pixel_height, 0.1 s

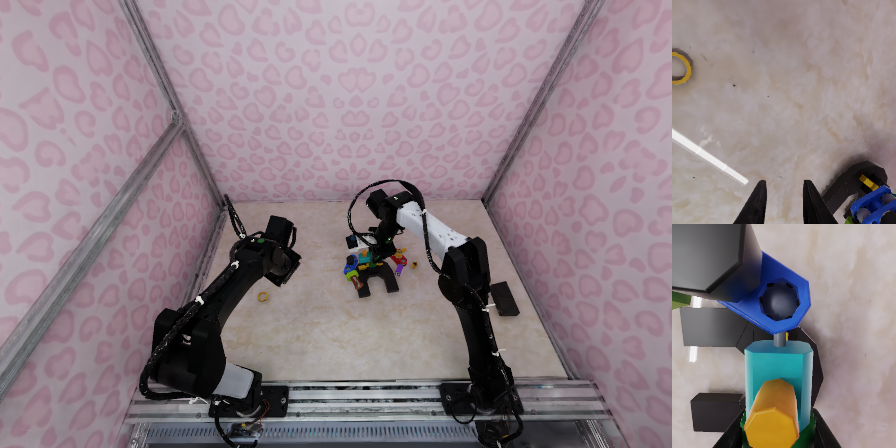R 116 774 530, -23 97 -4, -18 0 98, 36. L -149 732 449, 10 93 35, 58 -34 74, 25. Camera 872, -1 75 66, 100 1 0

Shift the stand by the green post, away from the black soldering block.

R374255102501500501464 L290271140500500500501
